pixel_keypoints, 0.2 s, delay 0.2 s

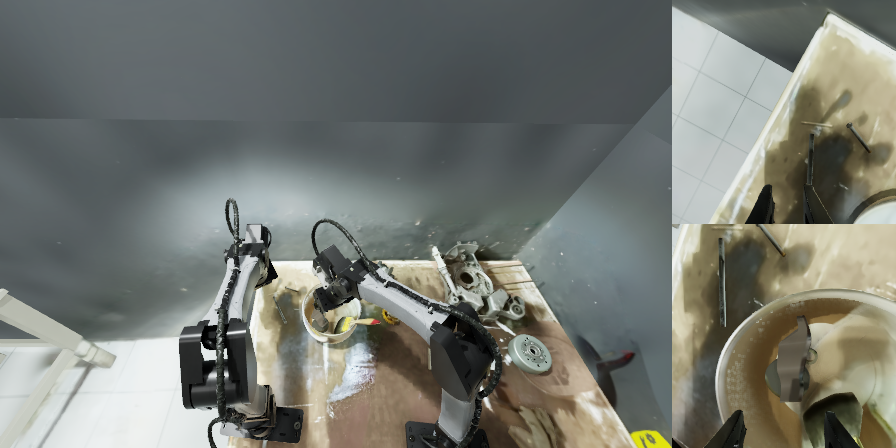R -34 235 788, -37 51 77, 82 -20 53, 49. L -237 177 803, -22 44 87, 84 -36 40, 21. Camera 854, 3 -68 -73

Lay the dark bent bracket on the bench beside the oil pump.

R503604517480628518497617510 L420568484430579490414590486
